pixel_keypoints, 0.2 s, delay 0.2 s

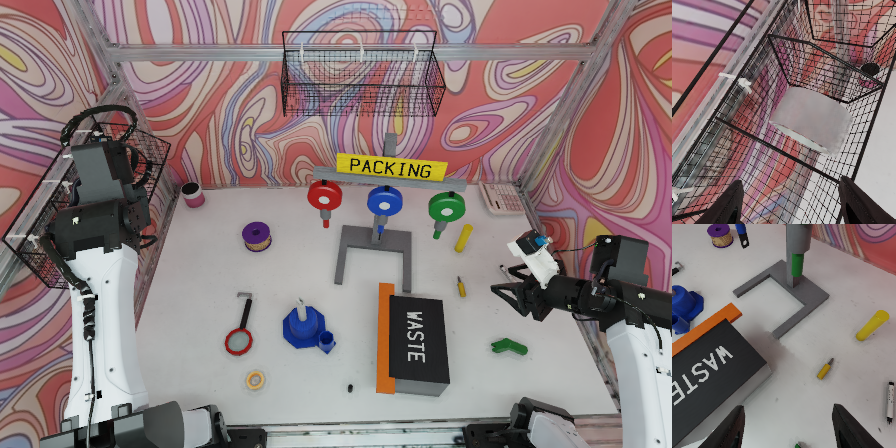R 325 108 706, -52 -7 85, 76 -50 42, 57. L -401 -30 646, -61 -10 79, 79 -15 59, 63. Camera 872, 0 -63 -78

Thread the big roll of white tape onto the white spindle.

R734605500656602498680566502 L313465576295442525252482510
